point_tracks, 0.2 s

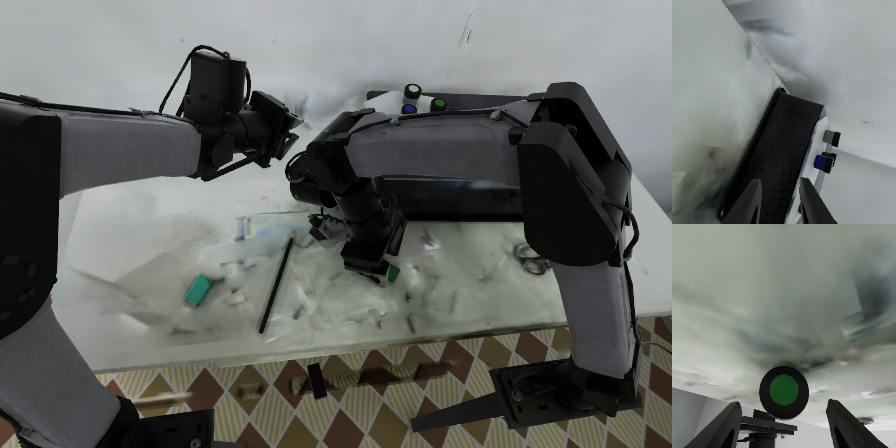R 83 69 595, 33 65 68, 42 -75 51, 63. L -73 -168 617, 51 -27 81, 38 -78 -50, 29. Camera 567, 6 -54 -84
0: (365.9, 217.8, 0.514)
1: (376.8, 286.0, 0.574)
2: (394.0, 246.2, 0.617)
10: (244.2, 131.8, 0.519)
11: (298.7, 114.3, 0.605)
12: (289.6, 140.3, 0.629)

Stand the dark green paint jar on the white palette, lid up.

0: (365.1, 222.9, 0.525)
1: (376.0, 289.1, 0.586)
2: (392.3, 250.0, 0.628)
10: (244.2, 131.8, 0.519)
11: (298.8, 113.9, 0.604)
12: (289.6, 140.5, 0.630)
